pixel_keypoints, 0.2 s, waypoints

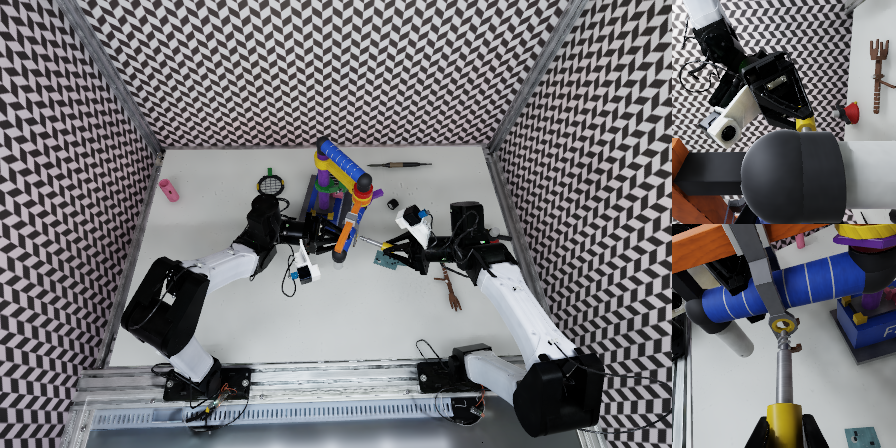R 125 56 815, -88 1 48, 35 -67 66, 20. L 18 33 800, 99 12 -3, -3 46 89, 30. Camera 943, 2 -49 -87

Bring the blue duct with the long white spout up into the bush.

R605536499551540507554531491 L456512500507525484508519517
